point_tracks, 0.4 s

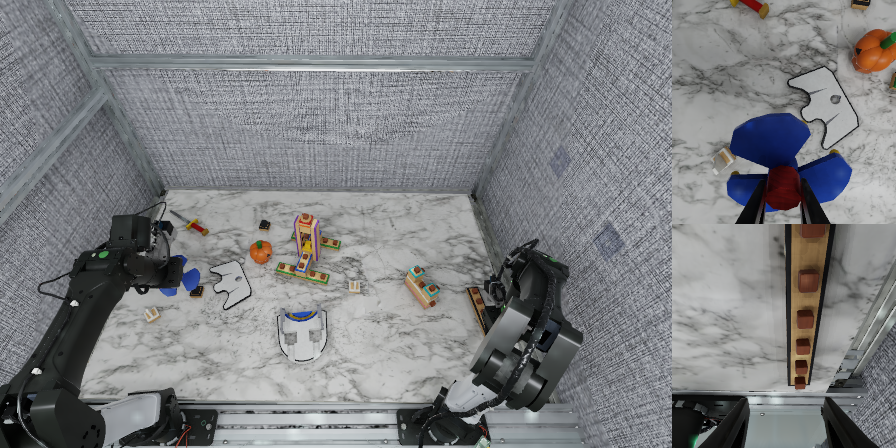R 394 273 793, 4 78 63, 100 -7 4, 53. L -387 121 796, -1 21 98, 100 1 1, 24. Camera 869, 1 -64 -77
0: (516.9, 307.2, 0.718)
1: (486.4, 339.9, 0.792)
2: (516.6, 337.2, 0.795)
10: (146.5, 271.0, 0.679)
11: (183.2, 274.6, 0.796)
12: (164.8, 274.5, 0.796)

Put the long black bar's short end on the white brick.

0: (521.1, 311.3, 0.728)
1: (490.1, 343.4, 0.800)
2: (519.5, 340.4, 0.805)
10: (146.5, 271.1, 0.679)
11: (178.3, 274.7, 0.796)
12: (169.9, 274.6, 0.796)
